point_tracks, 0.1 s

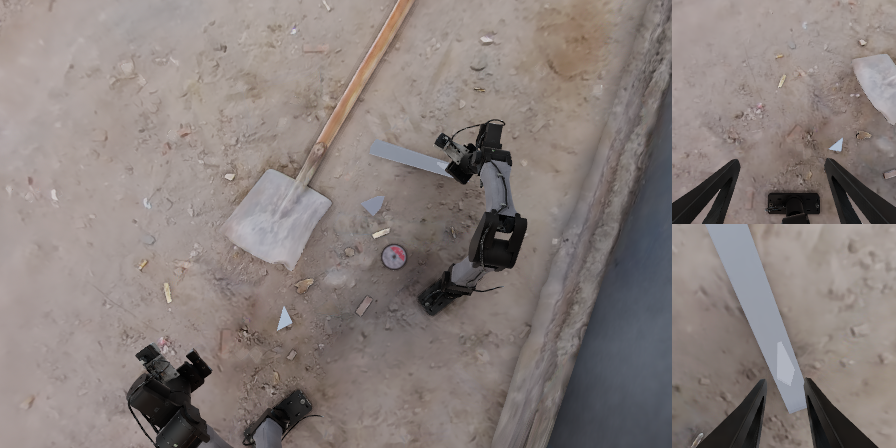R 345 -175 1463, -27 -8 96, 62 -78 11, 41. L -367 328 1144, -29 -28 92, 80 -60 7, 92. Camera 1484, 0 -13 -99
0: (474.4, 163.4, 1.347)
1: (446.5, 172.9, 1.459)
2: (458.8, 157.1, 1.466)
10: (176.9, 396.6, 1.034)
11: (197.1, 350.6, 1.148)
12: (157.5, 380.7, 1.140)

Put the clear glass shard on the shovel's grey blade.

0: (473.5, 165.5, 1.364)
1: (446.2, 174.5, 1.476)
2: (458.0, 159.8, 1.482)
